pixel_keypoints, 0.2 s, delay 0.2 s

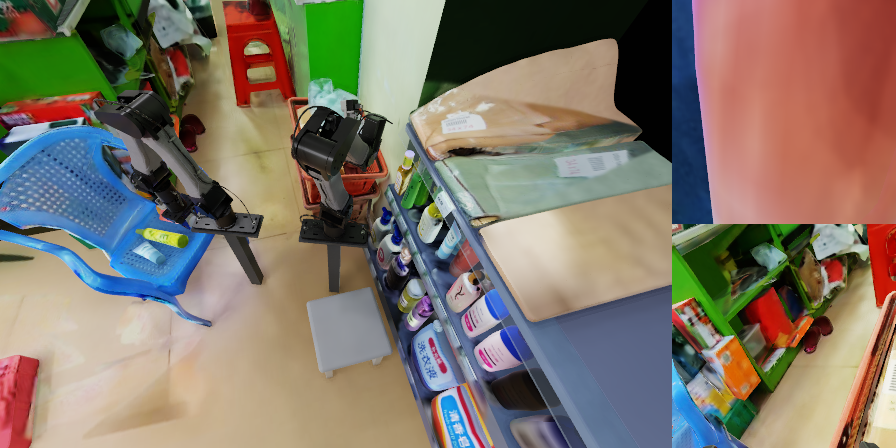R -33 -305 958, -75 -51 43, 62 -28 74, 63. L -517 -9 1069, 7 56 83, 41 -77 49, 45. Camera 786, 0 -56 -83

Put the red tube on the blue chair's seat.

R519380500480359496499357504 L340468506363487508349513499
